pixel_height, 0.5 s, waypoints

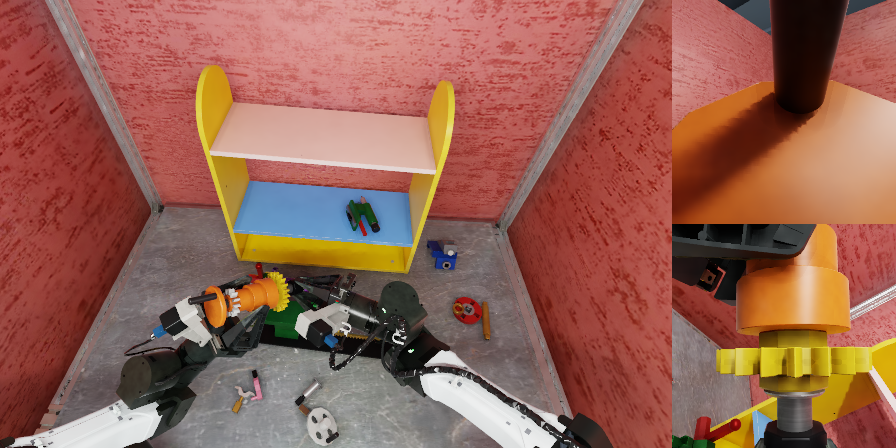R -49 556 333, -93 -4 38, 23 -86 45, 27. L -120 513 291, 68 -56 47, 56 -1 -83, 63. Camera 882, 2 75 66, 100 -3 0

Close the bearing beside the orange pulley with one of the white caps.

R300288327500500500473 L250315332494508508501
